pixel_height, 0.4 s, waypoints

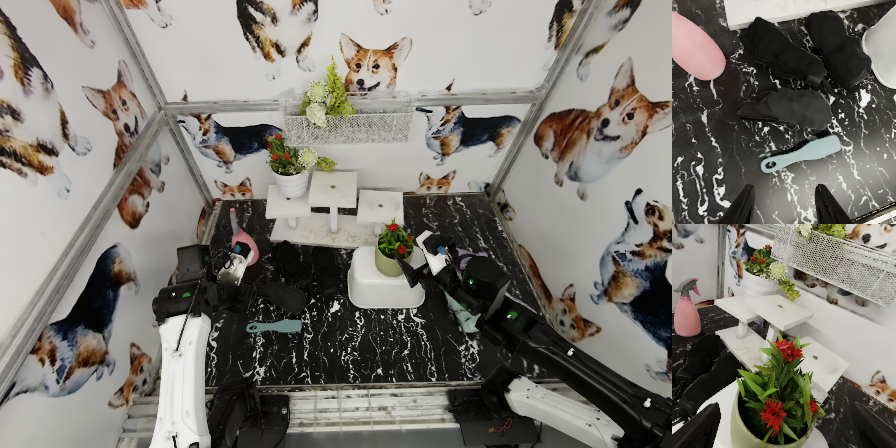R 174 585 414, -54 13 83, 78 -27 56, 89. L -236 660 346, 19 83 53, 95 -1 -32, 39. Camera 885, -2 76 64, 100 2 0

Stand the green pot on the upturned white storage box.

R439262335493499495501 L246290225500500500501
